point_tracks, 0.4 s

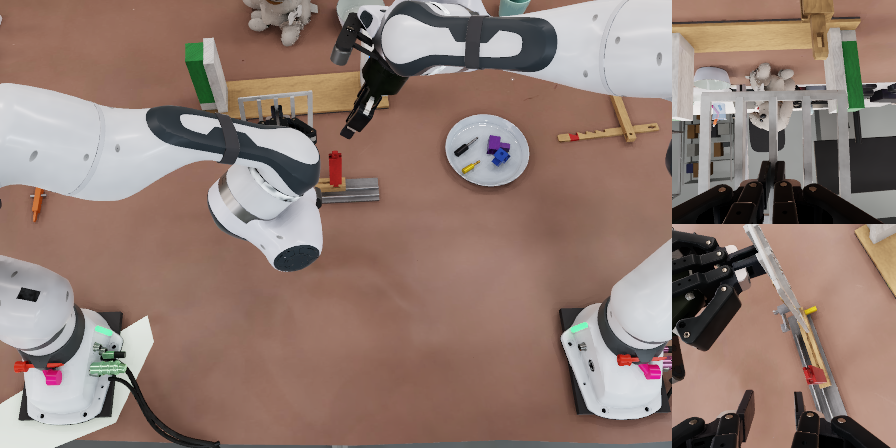R 27 -180 1143, -43 56 71, 22 -69 69, 37. L -108 -202 1144, -15 -72 67, -99 11 -10, 7. Camera 1232, -1 -41 -91
0: (382.0, 77.9, 1.058)
1: (347.5, 135.0, 1.123)
2: (353.8, 116.8, 1.162)
10: (282.9, 156.6, 1.063)
11: (269.8, 114.7, 1.142)
12: (284.3, 113.3, 1.145)

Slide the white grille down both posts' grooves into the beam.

0: (381.9, 77.7, 1.058)
1: (347.3, 134.8, 1.123)
2: (353.6, 116.7, 1.162)
10: (289.5, 168.5, 1.067)
11: (281.0, 123.3, 1.144)
12: (292.2, 122.5, 1.145)
